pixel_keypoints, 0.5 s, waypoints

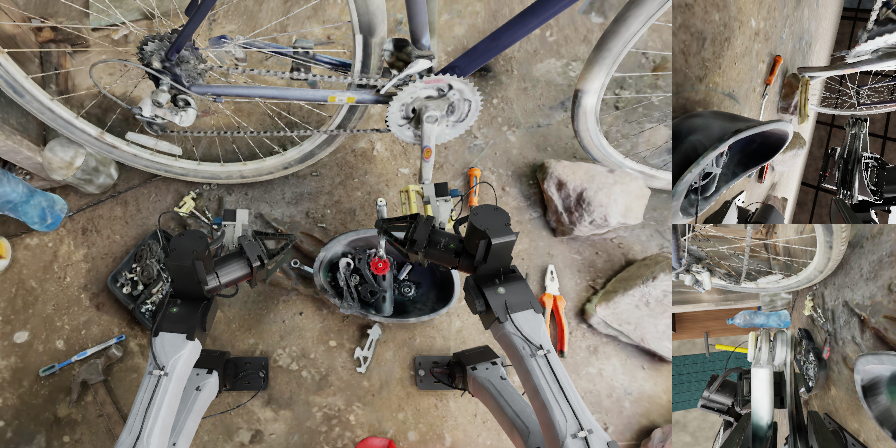R 85 8 695, -87 -29 39, 27 36 89, 31. L -91 43 734, 84 -34 43, 21 -52 -83, 53. Camera 910, 1 -31 -95

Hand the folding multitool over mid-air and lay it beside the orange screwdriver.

R648532453583492515587497472 L384553508438499560428527537
